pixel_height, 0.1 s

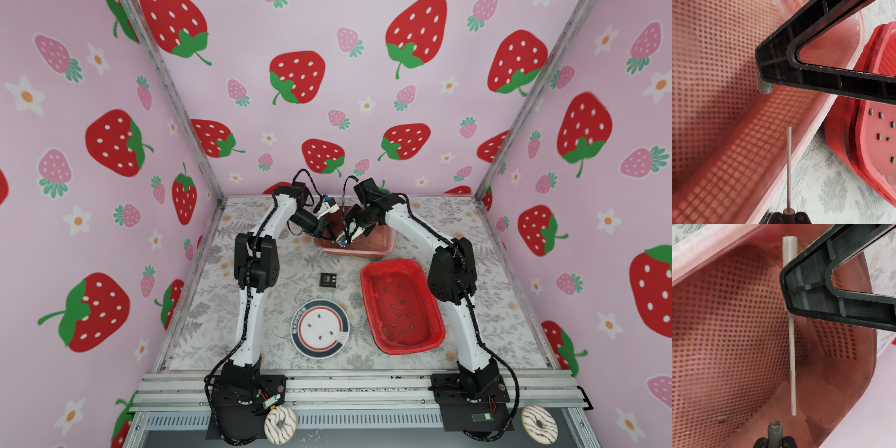R 44 753 605, -45 83 35, -70 -56 44, 6. L -14 758 558, 75 65 -15, 45 -65 -61, 4. Camera 878, 0 77 63, 100 0 0

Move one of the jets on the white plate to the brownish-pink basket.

R349224136502500502495 L333238120500500500496
